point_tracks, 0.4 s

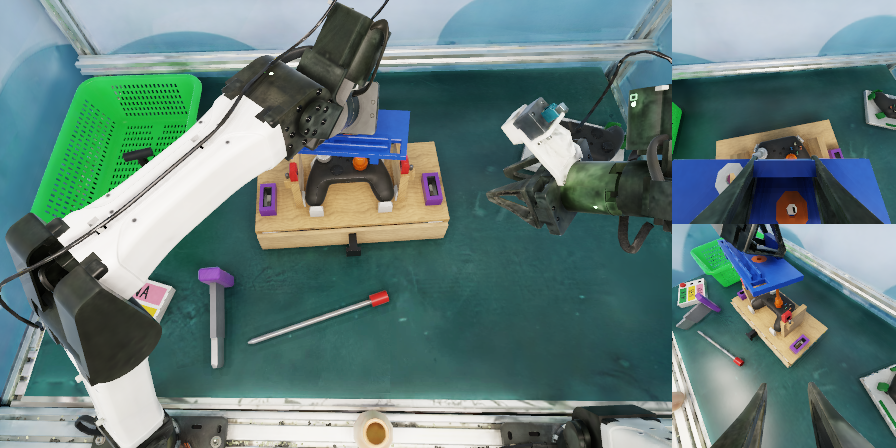R 224 -52 550, -56 -11 82, 64 -69 34, 40. L 16 -176 610, 17 -31 94, 99 9 -15, 52. Camera 708, -5 -47 -88
0: (605.2, 187.6, 0.451)
1: (494.2, 199.5, 0.539)
2: (517.1, 169.4, 0.560)
10: (332.6, 107.9, 0.497)
11: (371.5, 104.9, 0.605)
12: (322.7, 102.6, 0.615)

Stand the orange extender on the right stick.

0: (605.2, 187.8, 0.451)
1: (494.2, 199.6, 0.539)
2: (517.1, 169.3, 0.560)
10: (350.5, 96.3, 0.503)
11: (371.8, 93.1, 0.616)
12: (327.0, 95.3, 0.618)
